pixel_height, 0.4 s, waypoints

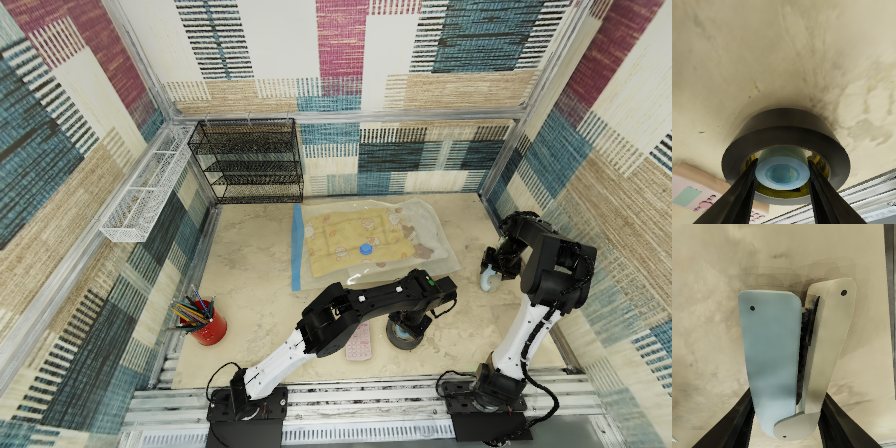R 506 848 483, -1 100 -1, 88 0 -47, 55. L 187 846 304, -2 100 -1, 73 1 -69, 48. Camera 874, -2 77 64, 100 2 0

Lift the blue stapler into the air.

R491274026500500500493 L405329026500500500515
